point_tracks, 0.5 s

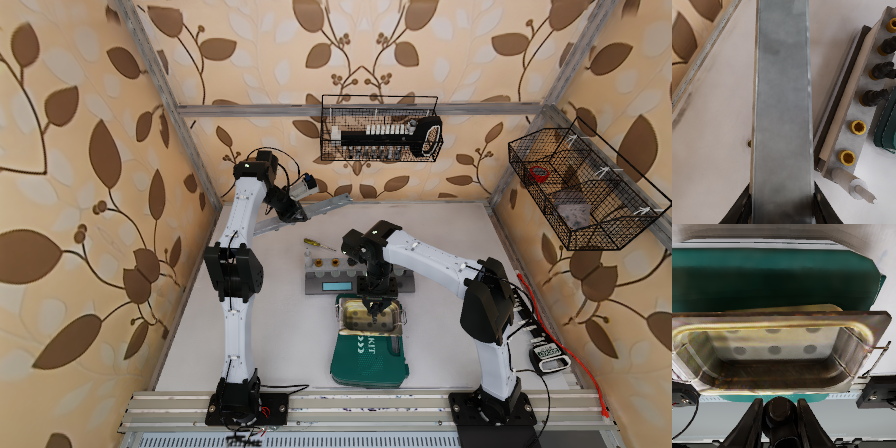R 104 228 792, 0 83 55, 100 3 -5, 26. L -105 -29 908, 53 38 75, 42 66 -63, 38. Camera 879, -1 -67 -75
0: (377.9, 275.7, 0.725)
1: (366.0, 308.0, 0.793)
2: (383.2, 308.7, 0.790)
10: (275.2, 197.3, 0.817)
11: (305.2, 220.8, 0.890)
12: (298.8, 208.9, 0.926)

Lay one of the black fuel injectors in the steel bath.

0: (376.1, 278.4, 0.765)
1: (369.8, 310.1, 0.829)
2: (377.0, 310.3, 0.828)
10: (275.3, 197.3, 0.817)
11: (303.2, 216.8, 0.902)
12: (300.9, 212.7, 0.914)
